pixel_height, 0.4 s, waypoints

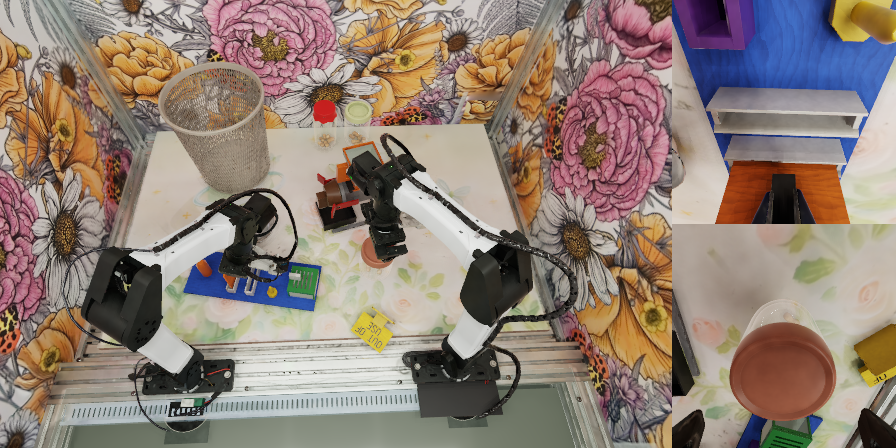R 105 775 414, 1 100 0, 23 0 -97, 95. L -238 862 386, -23 97 6, -14 2 -99, 14. Camera 937, 0 86 51, 100 0 0

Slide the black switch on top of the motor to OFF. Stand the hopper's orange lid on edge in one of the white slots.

R380240162500500500501 L239269064498500494486
